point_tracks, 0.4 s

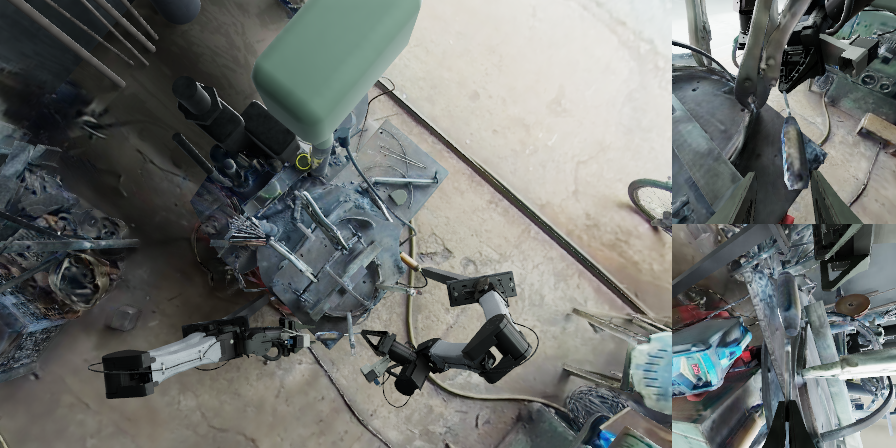R 86 329 1188, -85 -40 34, -10 -51 -86, 4. L -72 322 1153, 92 5 38, 0 99 -14, 41. Camera 2073, -1 -5 -100
0: (401.2, 354.4, 1.147)
1: (365.0, 334.9, 1.199)
2: (364.7, 332.7, 1.178)
10: (270.6, 337.1, 1.107)
11: (311.2, 345.7, 1.149)
12: (311.3, 324.0, 1.157)

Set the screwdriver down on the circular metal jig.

0: (401.8, 354.0, 1.159)
1: (366.5, 334.0, 1.217)
2: (366.2, 330.5, 1.178)
10: (275.6, 339.1, 1.111)
11: (315.9, 346.3, 1.155)
12: (315.6, 325.1, 1.163)
